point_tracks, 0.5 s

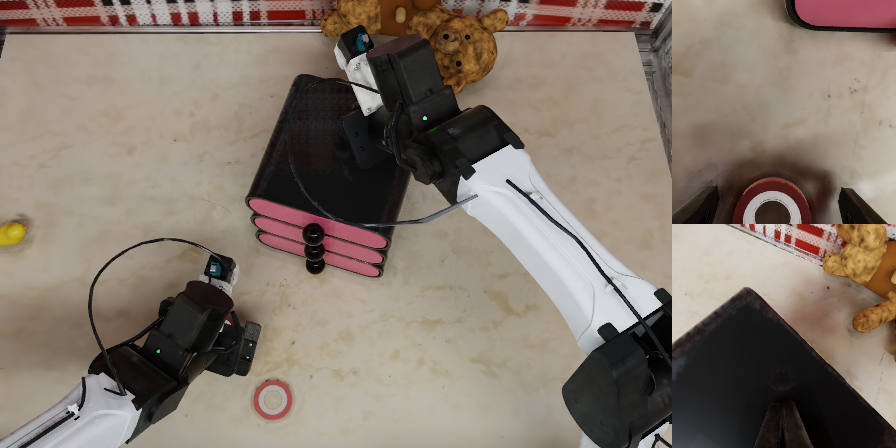R 32 -136 797, -35 -27 90, 86 -47 19, 0. L -158 137 871, 16 -15 98, 95 28 -11, 80. Camera 885, 1 -37 -93
0: (402.3, 130.1, 0.689)
1: (354.1, 120.9, 0.795)
2: (367.5, 114.2, 0.799)
10: (189.9, 351.9, 0.754)
11: (256.4, 332.5, 0.866)
12: (189.9, 311.5, 0.877)

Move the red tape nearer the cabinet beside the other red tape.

0: (401.5, 134.2, 0.700)
1: (355.2, 128.6, 0.807)
2: (368.3, 122.0, 0.811)
10: (187.4, 360.0, 0.756)
11: (252.6, 343.5, 0.869)
12: (185.9, 322.1, 0.879)
